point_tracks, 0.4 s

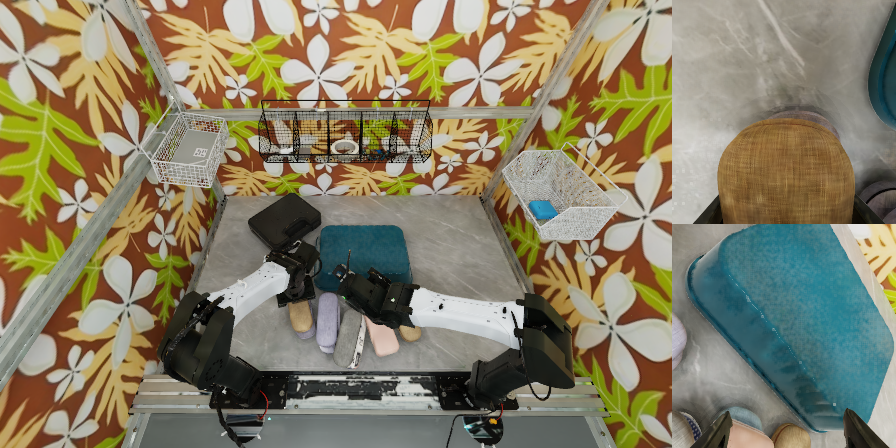R 80 174 793, -10 -11 99, 60 -80 -3, 72. L -122 228 859, -5 48 87, 97 -20 16, 63. Camera 864, -1 -64 -77
0: (373.4, 300.3, 0.674)
1: (354.2, 296.8, 0.795)
2: (373.5, 271.6, 0.792)
10: (293.6, 286.0, 0.754)
11: (309.9, 293.8, 0.865)
12: (283.7, 300.2, 0.852)

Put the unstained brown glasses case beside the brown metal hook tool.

0: (358.7, 301.2, 0.679)
1: (343.6, 300.9, 0.798)
2: (369.0, 281.6, 0.799)
10: (272.2, 278.5, 0.747)
11: (289.5, 287.8, 0.857)
12: (268.4, 291.8, 0.849)
